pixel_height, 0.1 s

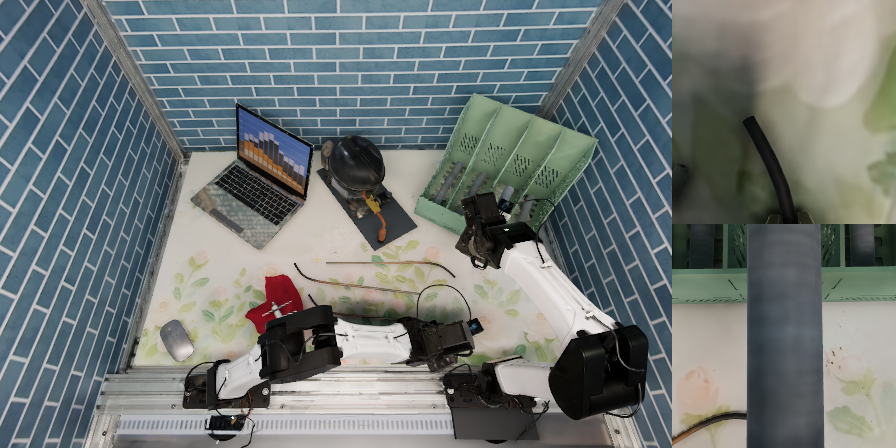R 339 787 400, 27 87 41, 83 0 -55, 16. L 251 920 193, 48 86 18, 36 0 -93, 5. Camera 935, -1 86 51, 100 2 0

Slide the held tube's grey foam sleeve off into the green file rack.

R479247146499500500484 L443346014500500500495
